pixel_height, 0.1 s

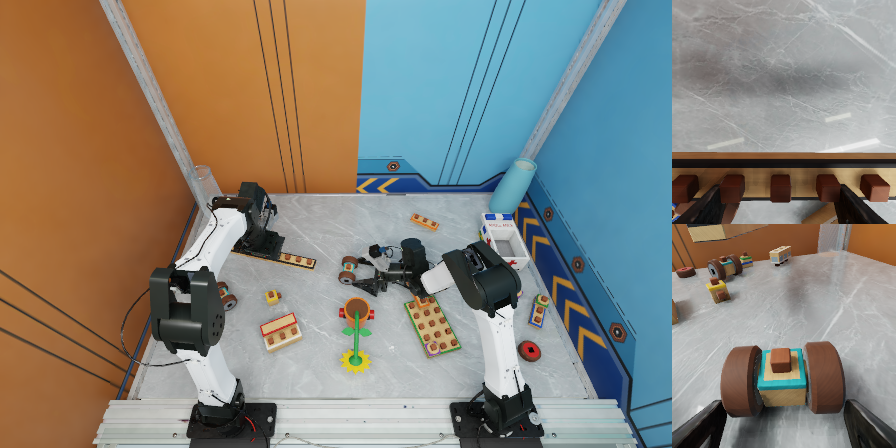R 62 847 527, -94 29 19, 21 4 98, 84. L -206 734 523, 7 97 23, 97 0 -26, 77. Camera 871, -1 76 65, 100 1 0

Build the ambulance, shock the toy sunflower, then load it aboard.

R361269043504498502499 L265252137500500500459
